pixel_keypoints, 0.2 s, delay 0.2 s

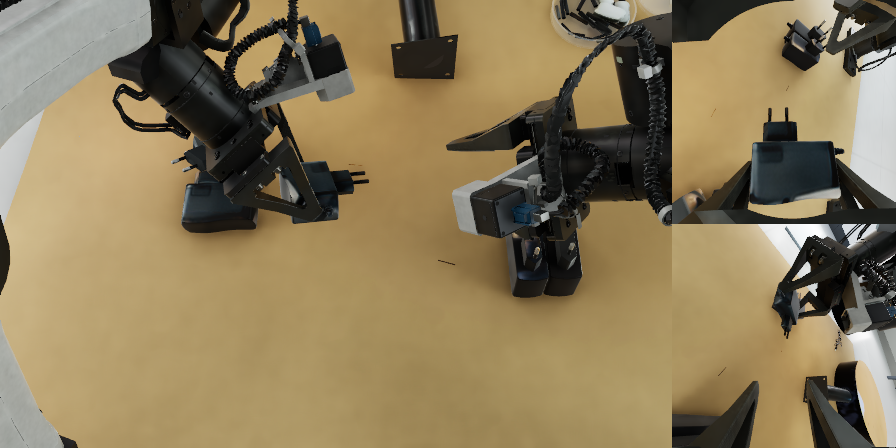R 114 -43 625, -78 2 63, -25 -93 -28, 48. L -32 -34 666, 66 59 46, 17 48 -86, 77. Camera 701, -10 -38 -92

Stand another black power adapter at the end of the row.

R760418528622475511603376472 L370350517478504484495412468
